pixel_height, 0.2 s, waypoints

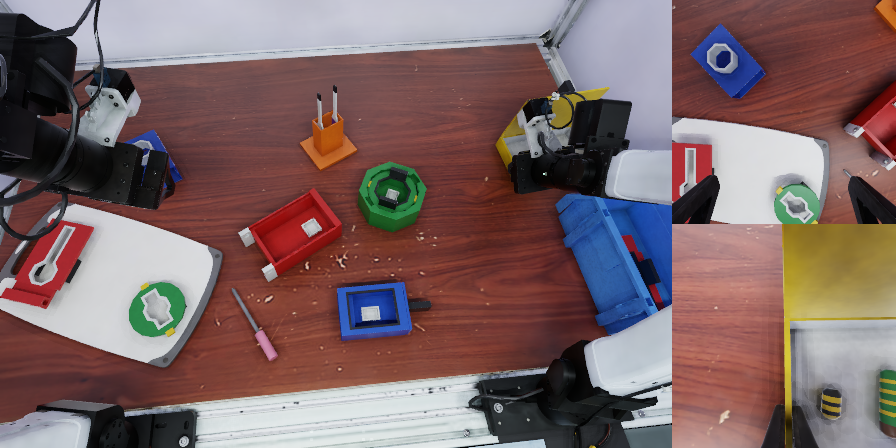R 336 595 412, -12 79 60, 98 0 20, 4. L -265 430 275, 4 92 38, 99 3 -17, 95. Camera 617, 0 90 44, 100 0 0

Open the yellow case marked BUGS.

R516168023500500500522 L133182187500500500501
